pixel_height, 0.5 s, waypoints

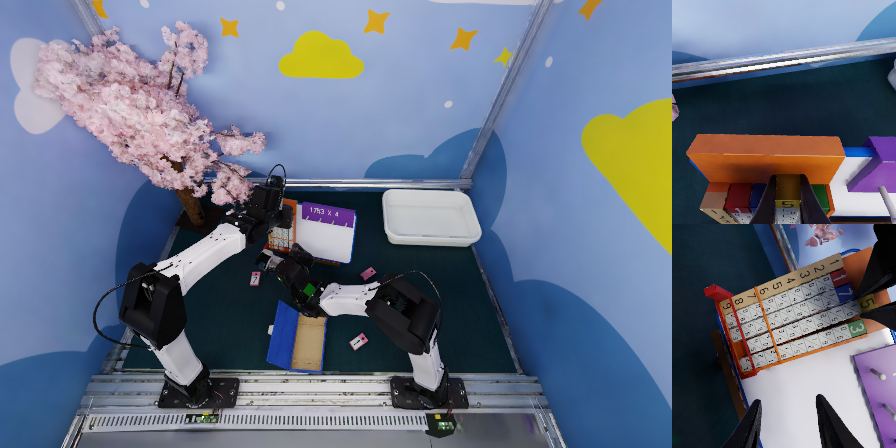R -123 749 498, -23 30 93, 43 -82 37, 38. L -157 681 609, 19 59 79, 98 -3 -21, 16. Camera 894, 1 78 63, 100 -1 0

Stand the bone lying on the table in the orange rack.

R294252145500500500501 L284211212500499501520
